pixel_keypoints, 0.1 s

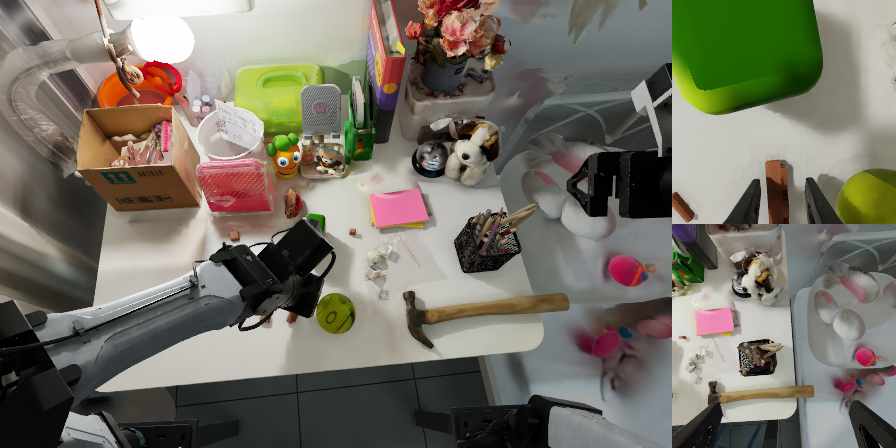R 332 -48 479, -4 -9 99, 100 -3 3, 95. L -59 116 707, 19 20 96, 93 28 -24, 33. Camera 721, 2 -41 -91

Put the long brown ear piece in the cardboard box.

R865439500 L445598516476610515452597512
